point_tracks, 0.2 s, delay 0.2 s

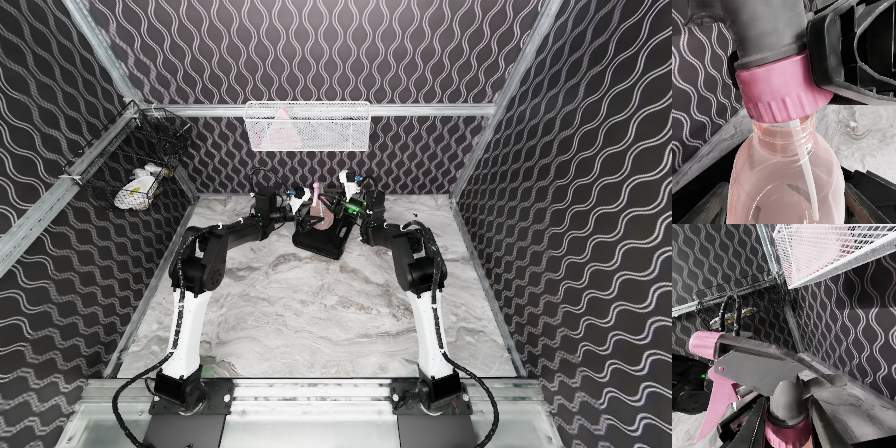R -46 -99 830, -91 -39 10, 30 -50 81, 30. L -66 -47 891, 94 -12 32, 29 76 -58, 78. Camera 799, 0 -63 -78
0: (355.4, 208.0, 0.818)
1: (319.4, 197.2, 0.809)
2: (324.6, 191.2, 0.850)
10: (283.5, 214.6, 0.853)
11: (321.0, 221.2, 0.863)
12: (314.1, 201.2, 0.920)

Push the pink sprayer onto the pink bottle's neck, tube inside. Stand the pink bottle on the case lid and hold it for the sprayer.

0: (351.6, 213.9, 0.829)
1: (316.1, 204.7, 0.825)
2: (319.0, 200.6, 0.851)
10: (284.4, 220.6, 0.866)
11: (320.3, 225.9, 0.883)
12: (315.3, 211.7, 0.932)
